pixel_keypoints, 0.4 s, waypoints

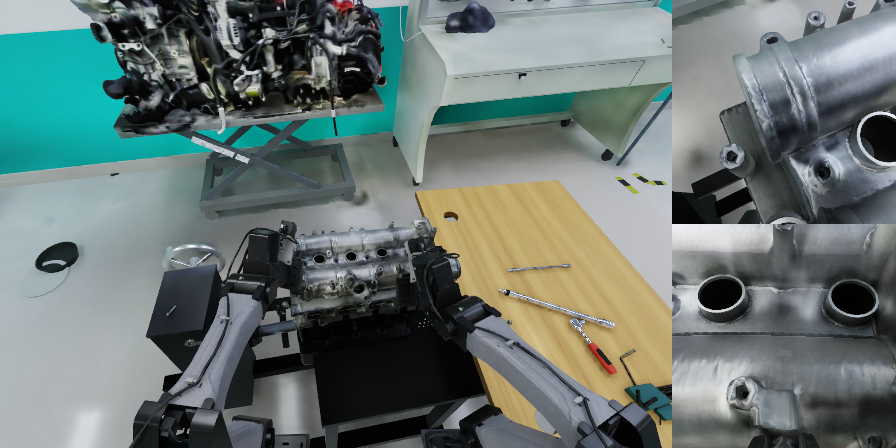R 174 131 793, -13 -15 98, 99 -13 11, 16. L -108 102 805, 21 -6 98, 96 19 -19, 28. Camera 871, -2 -68 -74

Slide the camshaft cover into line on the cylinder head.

R581589482557563483565560482 L424583502445570508437567500
